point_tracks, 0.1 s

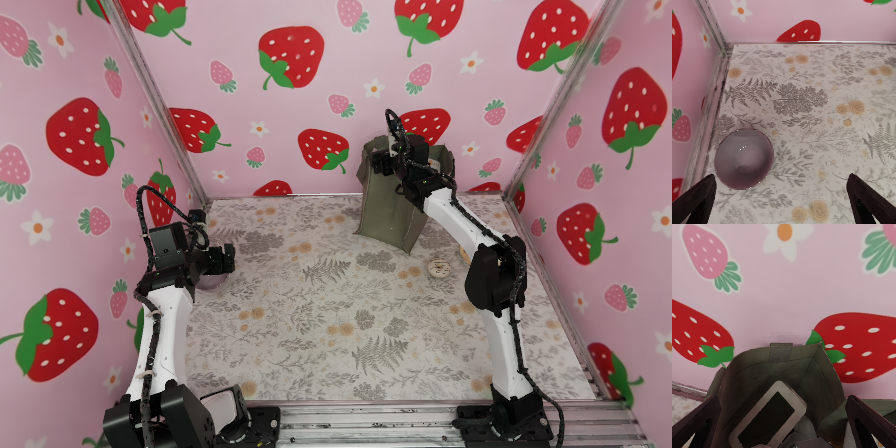R 161 -219 935, -13 -61 78, 97 -26 -4, 95. L -307 70 811, 1 -16 99, 100 -2 -2, 95. Camera 886, -2 -65 -76
0: (404.2, 167.6, 0.841)
1: (372.6, 153.3, 0.938)
2: (411.2, 142.8, 0.933)
10: (191.7, 265.6, 0.693)
11: (236.3, 251.6, 0.811)
12: (190.6, 252.5, 0.812)

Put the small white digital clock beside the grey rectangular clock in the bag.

0: (419.3, 163.8, 0.790)
1: (382.0, 151.5, 0.886)
2: (422.2, 140.0, 0.889)
10: (191.7, 265.5, 0.693)
11: (236.3, 251.6, 0.810)
12: (190.6, 252.5, 0.812)
